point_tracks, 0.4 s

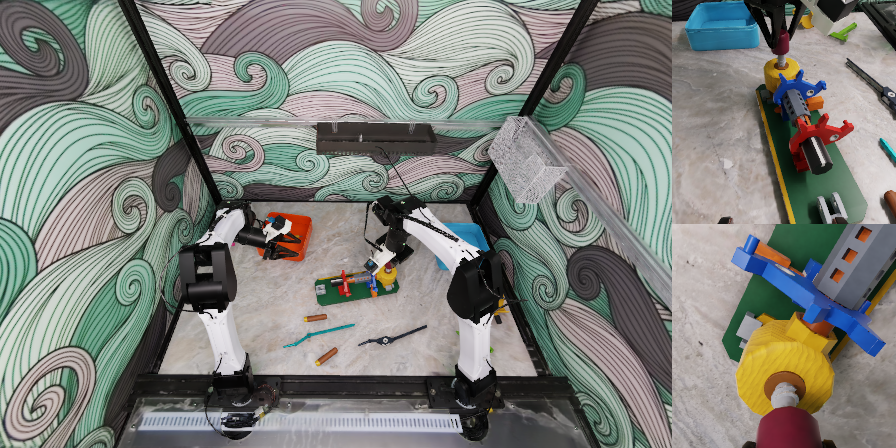R 174 122 884, -1 65 76, -65 -58 49, 30. L -124 72 845, 93 27 25, -6 78 -63, 46. Camera 887, 1 -65 -76
0: (396.4, 239.3, 0.793)
1: (395.9, 267.1, 0.872)
2: (384.2, 256.9, 0.897)
10: (256.9, 237.5, 0.815)
11: (294.3, 256.5, 0.825)
12: (297.5, 238.8, 0.866)

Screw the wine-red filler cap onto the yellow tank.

0: (397.0, 240.0, 0.794)
1: (392.4, 264.7, 0.880)
2: (387.8, 260.6, 0.890)
10: (256.9, 237.6, 0.816)
11: (294.3, 256.5, 0.825)
12: (297.5, 238.9, 0.866)
